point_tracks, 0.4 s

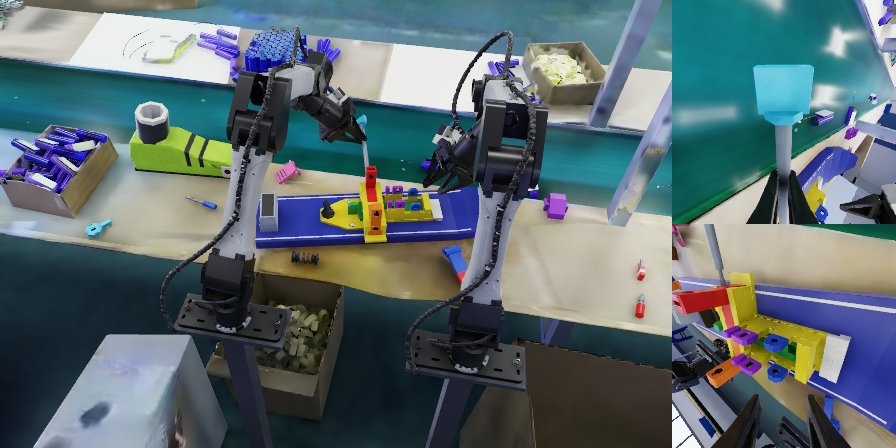R 204 -79 1235, -56 62 55, 82 34 46, 38. L 58 -201 1403, 71 45 54, 70 -49 -51, 10. Camera 970, 0 -67 -74
0: (474.6, 145.5, 1.170)
1: (424.1, 180.7, 1.222)
2: (445.2, 191.1, 1.248)
10: (323.9, 110.3, 1.338)
11: (365.4, 134.8, 1.396)
12: (356.3, 142.0, 1.411)

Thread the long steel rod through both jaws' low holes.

0: (474.6, 145.5, 1.170)
1: (424.0, 180.7, 1.222)
2: (445.2, 191.1, 1.249)
10: (324.7, 113.7, 1.336)
11: (364.7, 139.6, 1.395)
12: (358.5, 144.5, 1.406)
